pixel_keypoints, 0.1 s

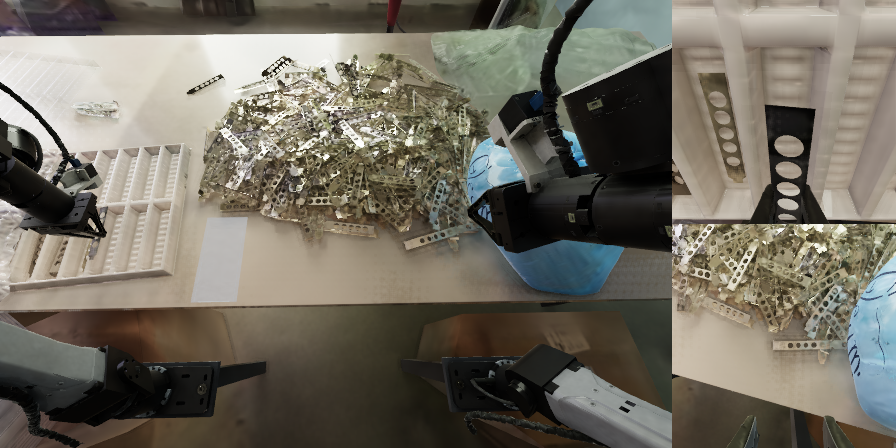R 197 -20 349, -14 -6 99, 96 -26 12, 40. L -484 18 551, 0 50 86, 99 -10 5, 17. Camera 568, 0 -42 -91

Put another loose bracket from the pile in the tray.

R752478499631487499676468500 L218470542274520530263522531
